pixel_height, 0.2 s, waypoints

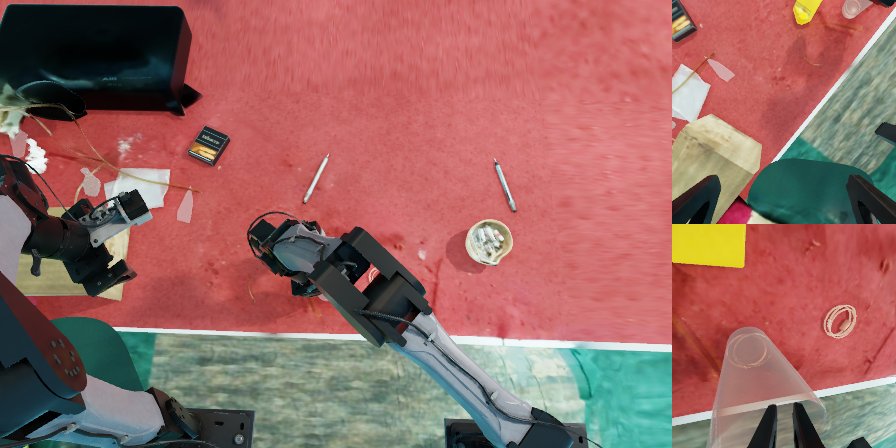R -11 1008 241, 35 94 1, 92 -35 15, 13. L -355 757 234, 23 96 15, 57 -1 -82, 91. Camera 1105, 0 94 35, 100 0 0

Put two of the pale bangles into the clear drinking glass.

R332270152505511507514 L116252348500501500501
